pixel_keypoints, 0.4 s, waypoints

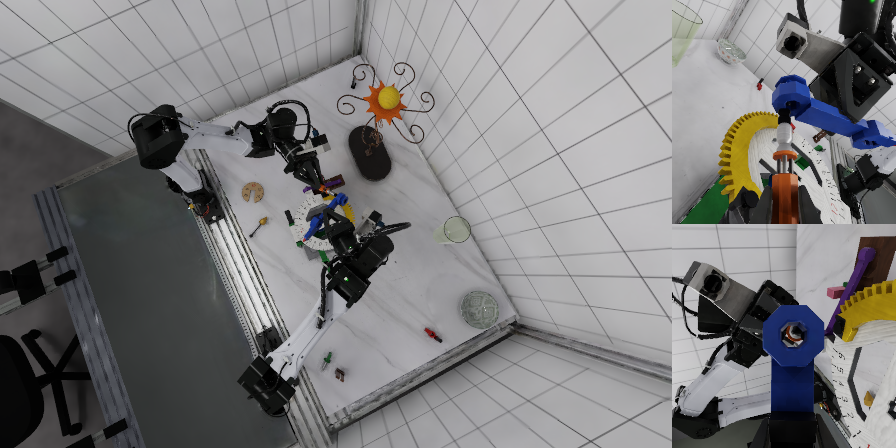R -19 -24 749, -45 -76 48, 13 47 87, 25. L -50 -114 803, 61 79 -5, -58 40 -71, 16. Camera 976, 0 -17 -98

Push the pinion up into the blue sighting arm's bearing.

R514540500493484516494490487 L459392496481442502486440488
